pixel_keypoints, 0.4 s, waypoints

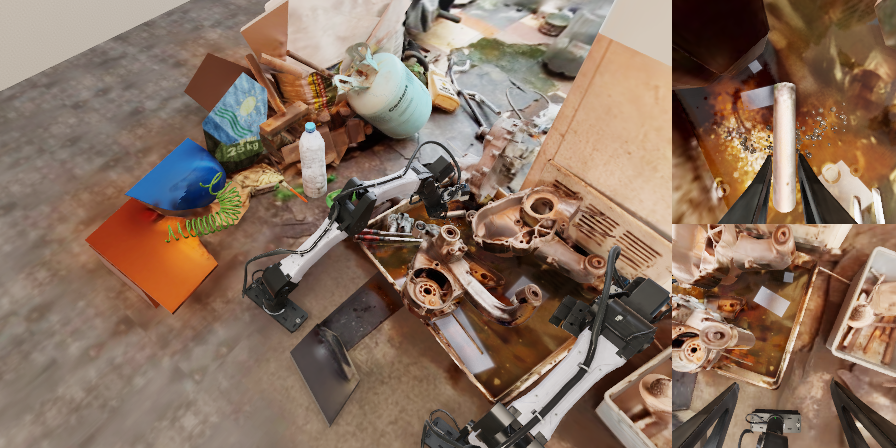R 506 216 872, 28 22 94, 78 52 -35, 92. L 353 -35 1416, 50 47 72, 11 79 -60, 24. Camera 1150, 0 -60 -80

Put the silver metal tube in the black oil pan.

R763658500 L597458495612492496610480492
